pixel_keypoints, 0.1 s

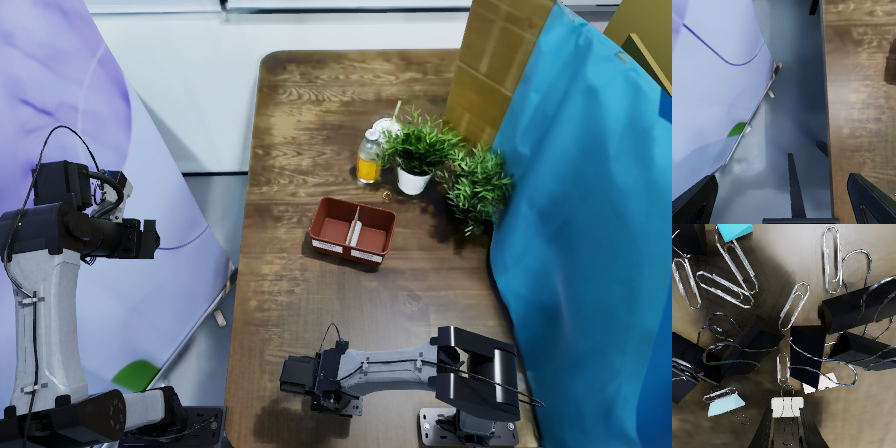R 5 392 877, 2 59 81, 100 6 -7, 18. L -380 32 753, -1 10 99, 100 1 1, 92. Camera 965, 1 -55 -84

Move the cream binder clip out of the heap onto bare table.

R501746478493766480503767483 L259518500
